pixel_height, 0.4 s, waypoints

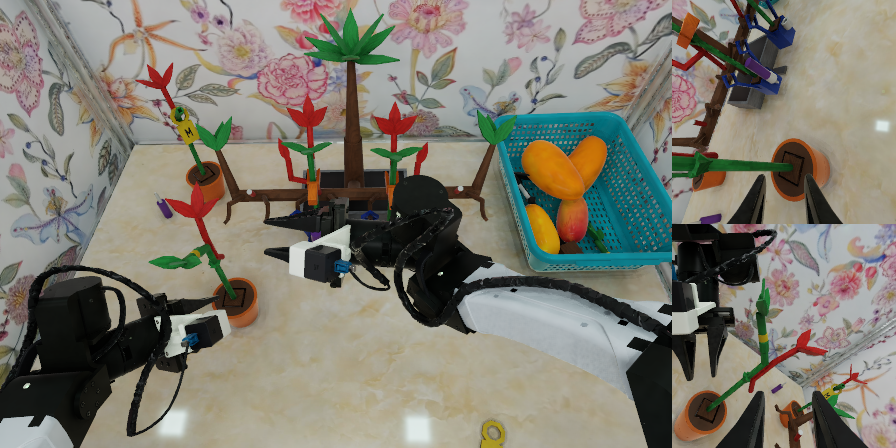R -100 437 305, -99 -2 11, 8 -74 67, 30. L -211 567 267, 61 50 62, 22 64 -74, 29. Camera 710, -4 80 59, 100 5 0

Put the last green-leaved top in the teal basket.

R226255256499492497501 L197308134460512452501
